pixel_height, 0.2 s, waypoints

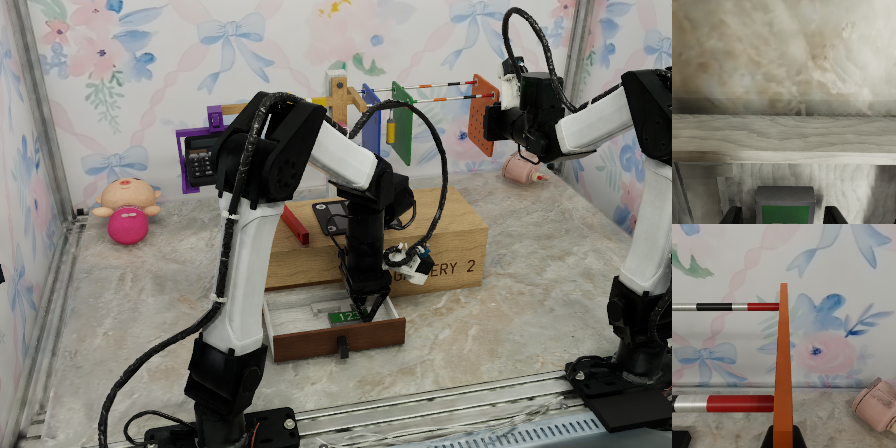R 306 447 1249, -21 13 97, 98 0 21, 5. L 46 668 913, 0 100 1, 23 1 -97, 39. Camera 701, 0 49 87, 100 0 0

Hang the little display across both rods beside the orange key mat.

R491112255500500500495 L362311026499500500499
